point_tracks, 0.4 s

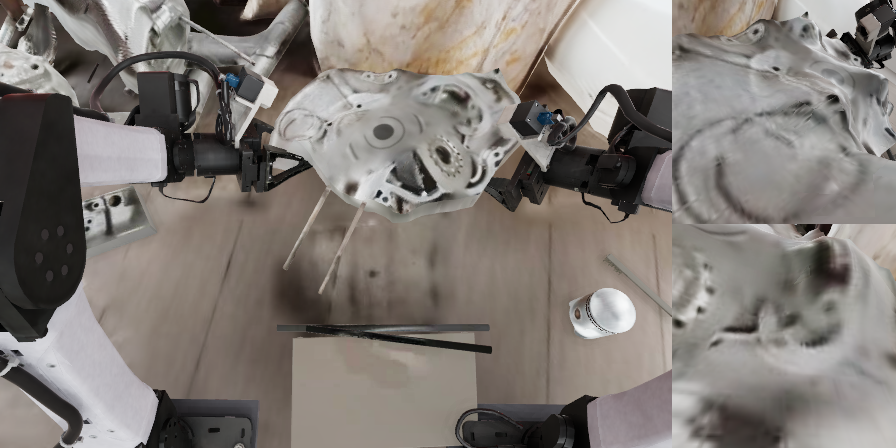R 226 -106 619, -70 -30 65, 49 -86 13, 92. L -55 -103 609, 93 -8 36, 33 60 -73, 58. Camera 684, 0 -37 -93
0: (577.5, 169.7, 0.542)
1: (472.8, 184.5, 0.612)
2: (506.4, 120.2, 0.626)
10: (211.6, 154.6, 0.566)
11: (305.3, 166.0, 0.581)
12: (290.8, 140.2, 0.638)

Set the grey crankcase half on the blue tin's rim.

0: (576.8, 159.4, 0.540)
1: (470.0, 178.5, 0.595)
2: (496.9, 109.6, 0.611)
10: (244.9, 153.6, 0.561)
11: (338.5, 168.9, 0.561)
12: (327.6, 141.6, 0.618)
